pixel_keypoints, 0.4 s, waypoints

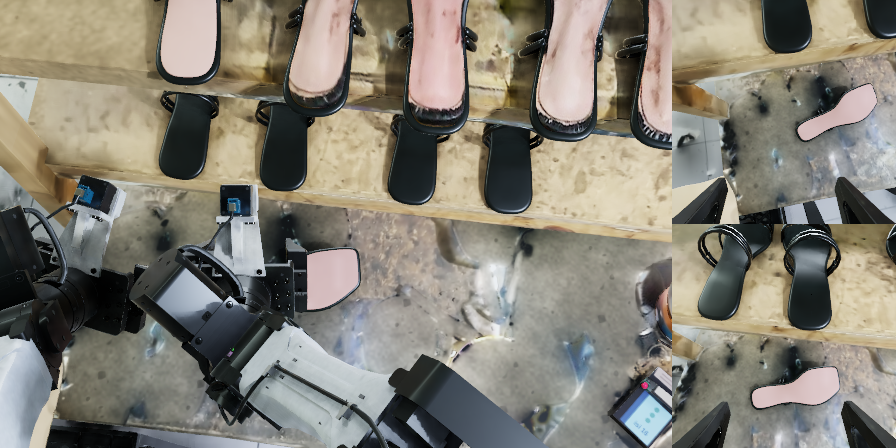R -94 27 805, -2 -47 88, 100 0 3, 81. L -240 47 802, 16 -23 96, 96 27 -9, 80. Camera 1069, 0 -34 -94

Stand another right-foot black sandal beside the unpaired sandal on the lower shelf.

R410647502376553506473553500 L225618500326584500238544500
